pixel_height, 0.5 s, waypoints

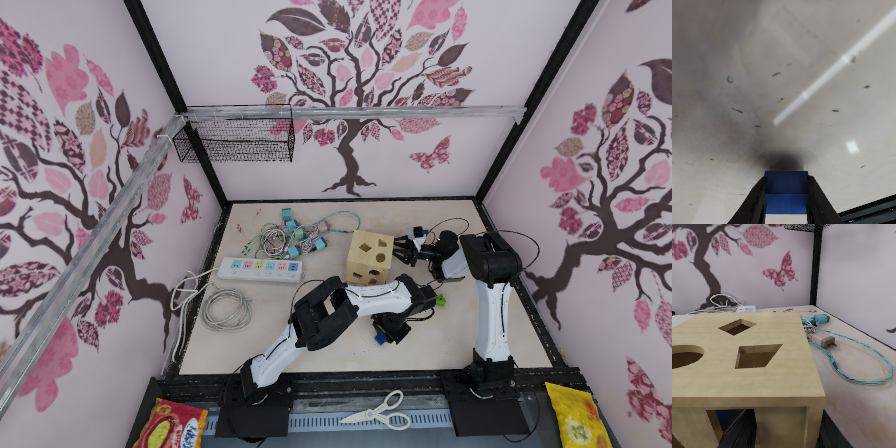R 188 781 562, -97 0 23, 23 1 97, 40. L 139 860 282, -14 99 -9, 67 3 -74, 28. Camera 884, -1 76 65, 100 1 0

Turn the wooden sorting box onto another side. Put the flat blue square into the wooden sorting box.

R392245114499500500460 L349311082544455502472
